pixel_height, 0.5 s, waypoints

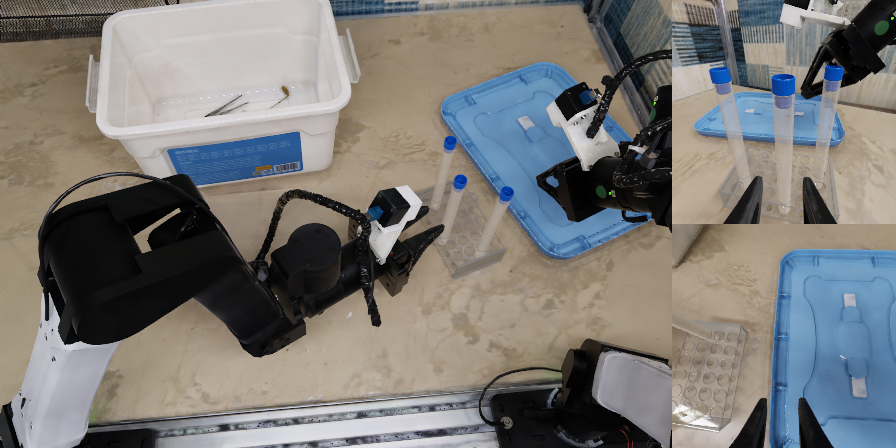R 282 598 426, -32 74 60, 89 1 46, 24. L 115 616 366, 84 3 54, 54 1 -84, 29. Camera 714, 0 86 51, 100 0 0

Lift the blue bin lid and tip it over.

R547171111477505488501 L396201163506489499531
